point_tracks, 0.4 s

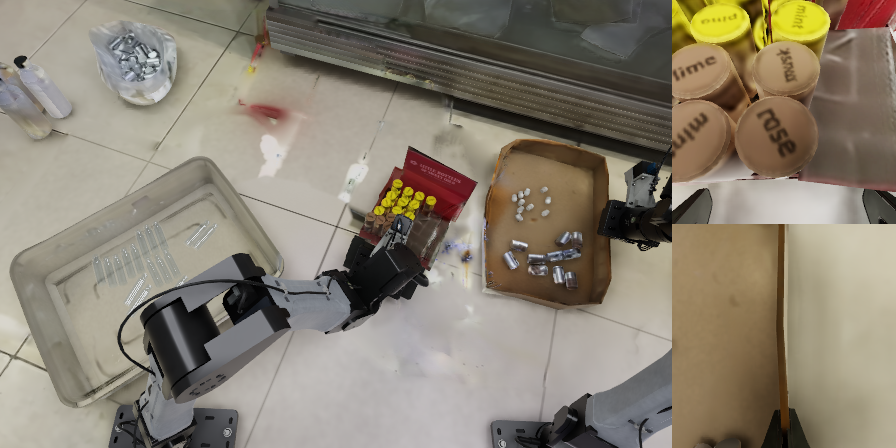R 537 -3 856, 3 -3 100, 97 25 -2, 4. L 105 60 837, 34 -31 89, 89 42 -19, 92. Camera 800, 1 -45 -90
0: (647.4, 224.1, 0.736)
1: (599.7, 221.0, 0.857)
2: (611.6, 224.0, 0.856)
10: (374.0, 281.5, 0.731)
11: (416.7, 267.5, 0.826)
12: (364.2, 242.6, 0.848)

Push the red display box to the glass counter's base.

0: (649.5, 221.0, 0.737)
1: (606.5, 219.3, 0.858)
2: (616.5, 222.5, 0.856)
10: (391.9, 254.4, 0.759)
11: (430.2, 242.4, 0.856)
12: (378.5, 220.2, 0.876)
